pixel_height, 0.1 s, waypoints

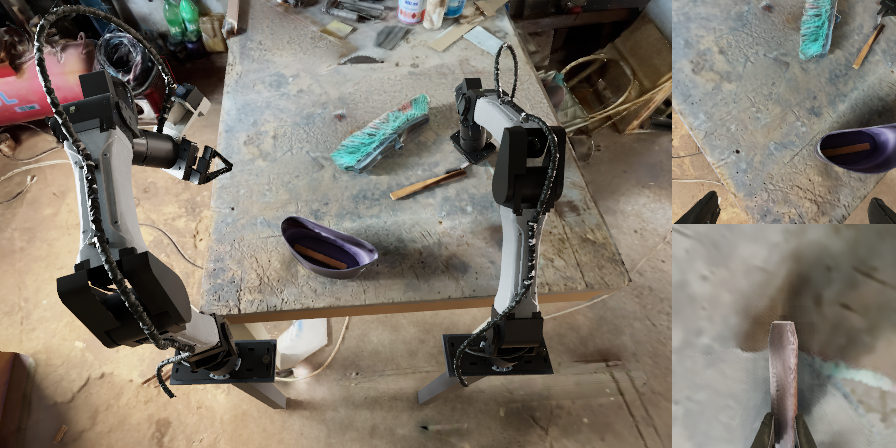R 355 825 669, 30 94 16, 51 -1 -86, 14. L -240 566 464, 50 74 45, 80 -20 -56, 92. Camera 839, -1 87 50, 100 1 0

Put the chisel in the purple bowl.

R477149054499502500486 L210159273500501500501
